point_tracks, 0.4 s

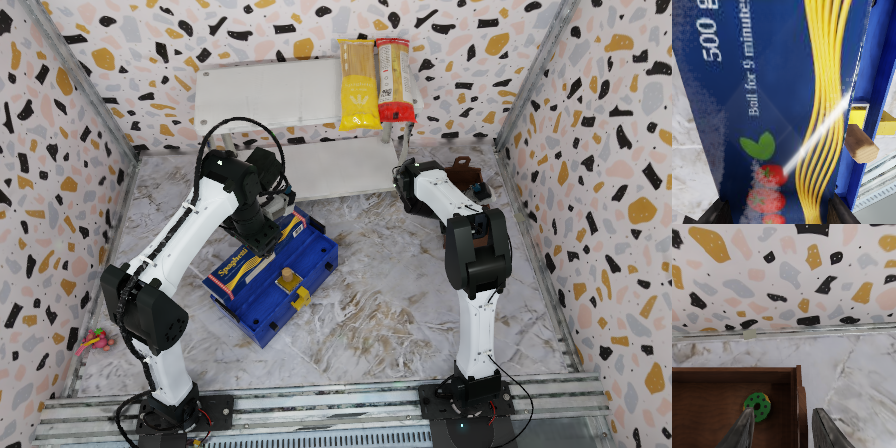R 339 -16 970, 89 18 41, 3 89 -46, 40. L -167 47 860, 2 52 85, 78 52 -34, 56. Camera 949, 0 -53 -85
0: (436.3, 207.6, 0.921)
1: (472.9, 206.7, 0.984)
2: (477.7, 228.2, 0.957)
10: (246.8, 215.8, 0.757)
11: (271.5, 255.6, 0.846)
12: (246.4, 236.4, 0.873)

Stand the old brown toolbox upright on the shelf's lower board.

0: (438.4, 210.4, 0.921)
1: (475.7, 210.9, 0.982)
2: (481.0, 231.8, 0.951)
10: (247.6, 214.0, 0.754)
11: (266.4, 247.6, 0.852)
12: (254.8, 238.7, 0.864)
